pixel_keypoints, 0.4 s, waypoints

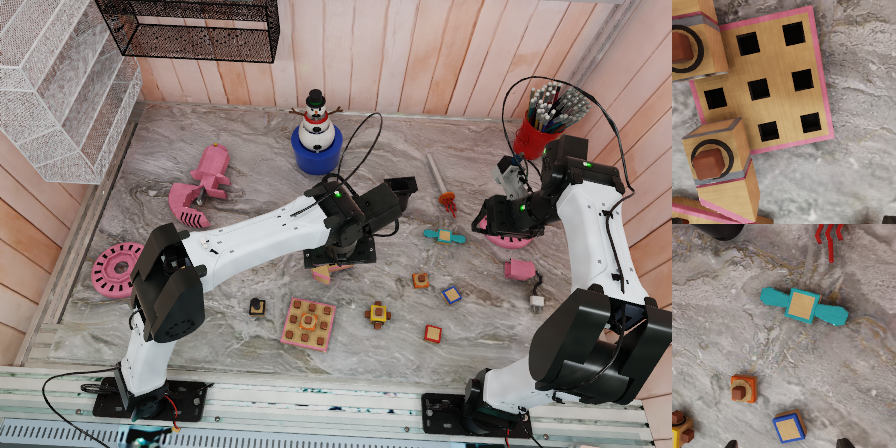R 290 5 798, -33 23 92, 94 10 31, 43. L 4 60 821, -2 27 96, 100 -8 4, 85. Camera 853, 2 -50 -86

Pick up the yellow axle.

R723520470670551487704543471 L548600433572608439514597452
